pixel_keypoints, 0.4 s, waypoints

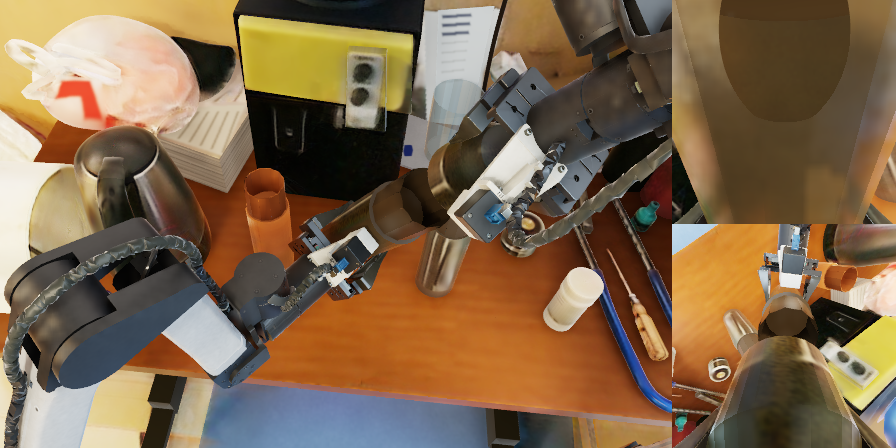R 146 -56 516, -36 20 91, -70 -71 -12, 75. L 38 9 737, 71 -60 37, 62 78 7, 77. Camera 735, 1 -59 -81

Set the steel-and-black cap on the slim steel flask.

R706373543640464530604407541 L464593500540533498514485502
